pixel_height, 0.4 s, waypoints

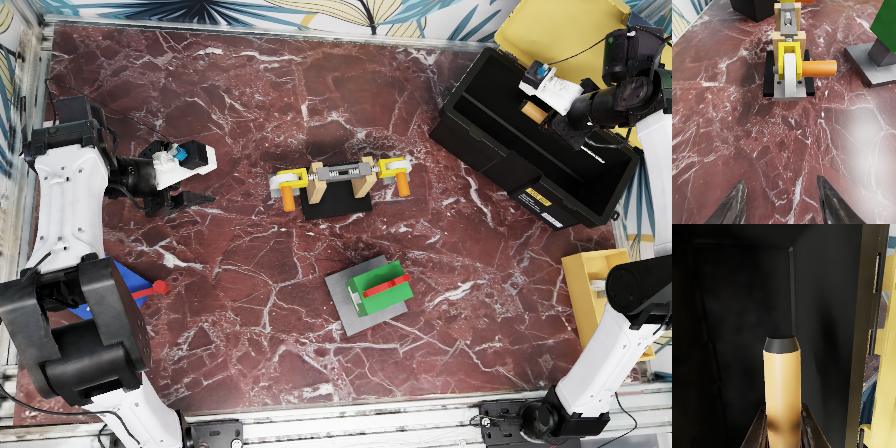R 509 706 383, -2 95 30, 59 -23 77, 21. L -79 749 248, 80 57 17, 20 2 -98, 51. Camera 857, 17 96 24, 98 -17 0

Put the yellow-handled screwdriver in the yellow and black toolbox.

R530139078498501504479 L205183109500500500499
